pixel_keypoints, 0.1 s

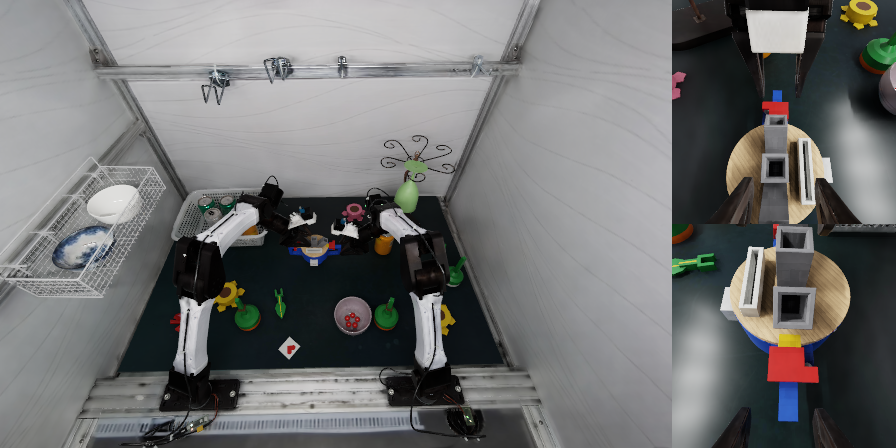R 26 83 975, -72 46 52, 0 -75 66, 42. L -95 50 931, 77 44 47, -2 75 -67, 42. Camera 882, 0 -65 -76

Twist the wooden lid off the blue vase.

R529517511504547518504529510 L446501513475533516476512514
